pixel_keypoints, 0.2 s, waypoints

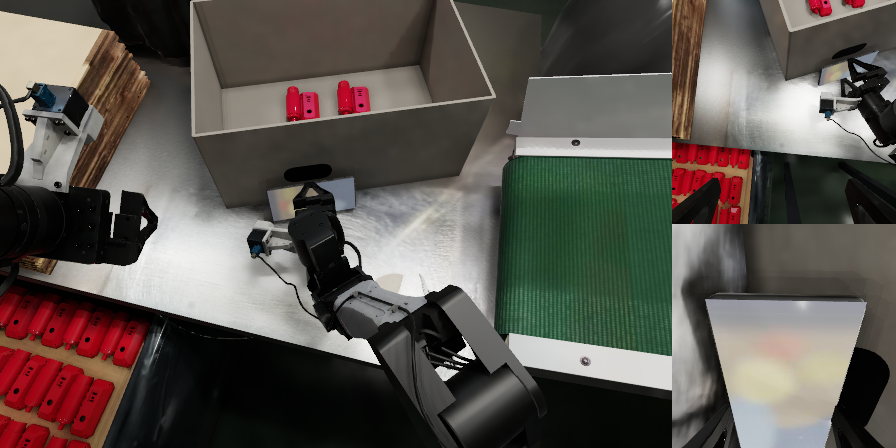R -41 -37 754, -15 -64 75, -8 -75 -66, 71. L -244 -7 448, 8 -4 100, 99 13 -7, 94. Camera 702, 0 -46 -89

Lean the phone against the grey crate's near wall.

R484537498478492492474439500 L180497506325505505220483504
